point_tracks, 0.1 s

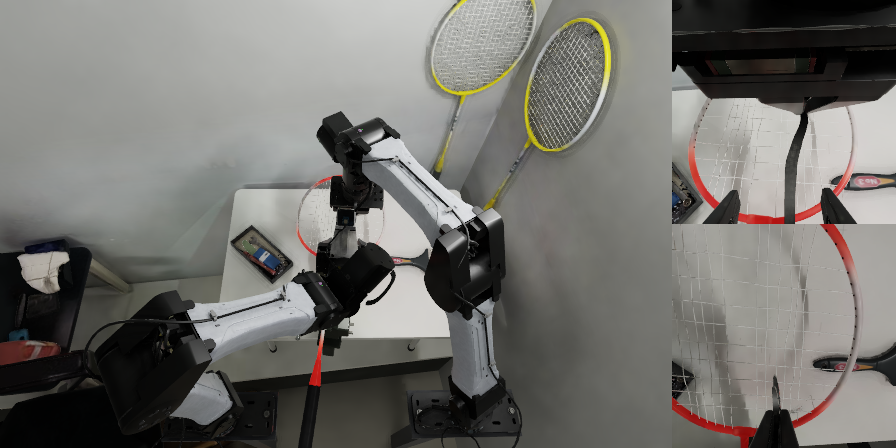R 41 -27 850, 0 40 91, 100 5 -3, 6. L 18 40 811, 3 -46 89, 100 5 -1, 54. Camera 859, 3 -53 -85
0: (358.0, 182.9, 0.740)
1: (349.3, 210.7, 0.850)
2: (361.3, 211.4, 0.850)
10: (343.8, 278.2, 0.705)
11: (363.0, 244.6, 0.811)
12: (326.5, 242.8, 0.812)

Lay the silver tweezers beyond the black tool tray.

0: (358.1, 183.0, 0.740)
1: (350.0, 210.5, 0.851)
2: (360.2, 211.1, 0.850)
10: (345.4, 278.7, 0.713)
11: (366.2, 246.5, 0.819)
12: (329.5, 243.7, 0.821)
